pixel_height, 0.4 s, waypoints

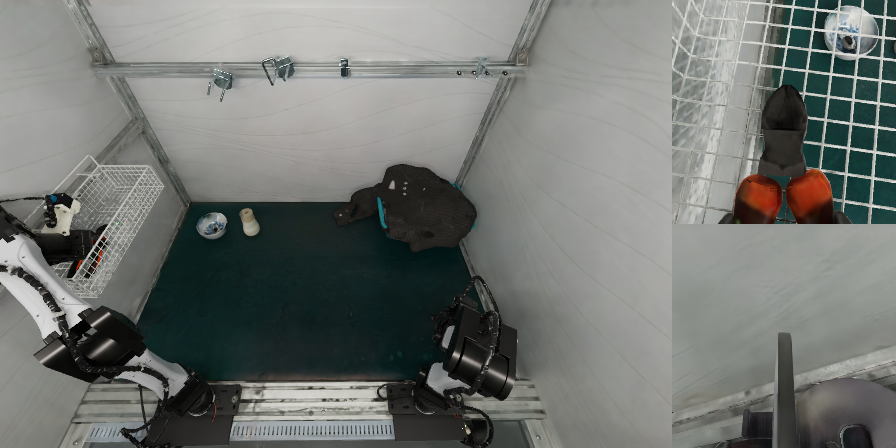R 473 843 297, 88 45 13, -9 42 -90, 41. L -588 543 399, -6 78 63, 99 -2 13, 45. Camera 883, 0 76 65, 100 0 0

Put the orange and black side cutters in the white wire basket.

R491333037500498500501 L092245339500500500455
